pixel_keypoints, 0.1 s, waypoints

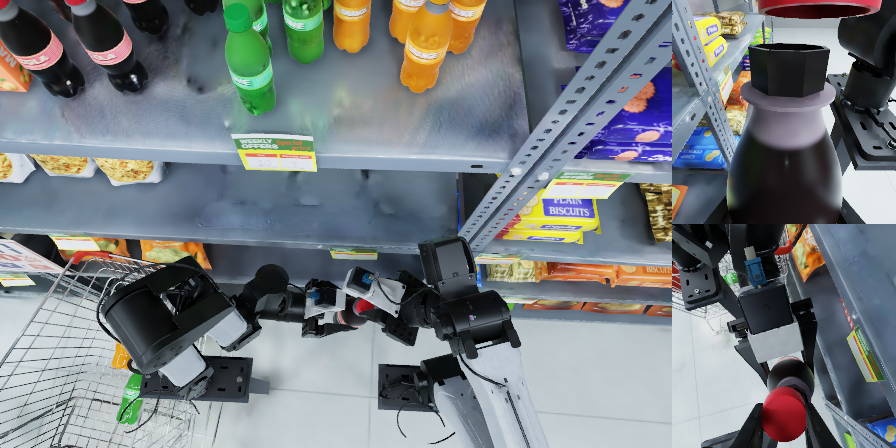R 57 140 741, -63 14 77, 32 -85 42, 28. L 30 171 844, 96 14 23, -5 92 -38, 53. Camera 910, 0 -37 -93

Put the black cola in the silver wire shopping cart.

R586622514530632520536605511 L455624499515656503516610497
